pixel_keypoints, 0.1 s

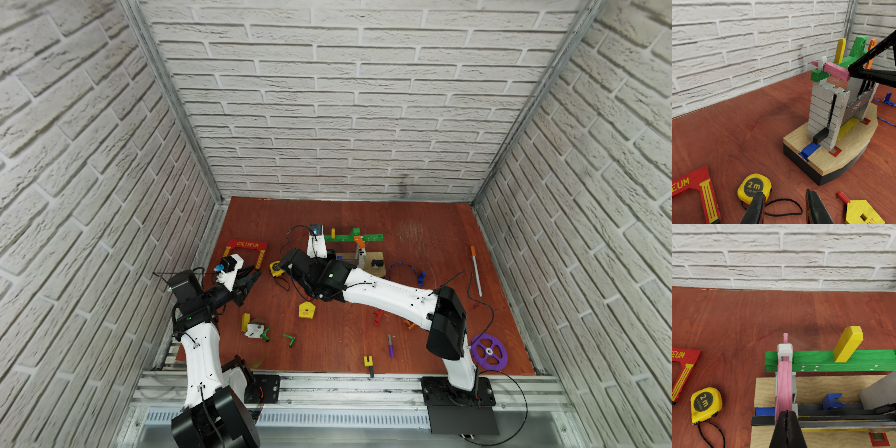R -54 78 809, -4 -37 93, 100 -4 3, 0. L -239 139 784, 63 -44 64, 76 51 -39, 26. Camera 915, 2 -62 -79

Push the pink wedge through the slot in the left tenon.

R480578501478546501484546501
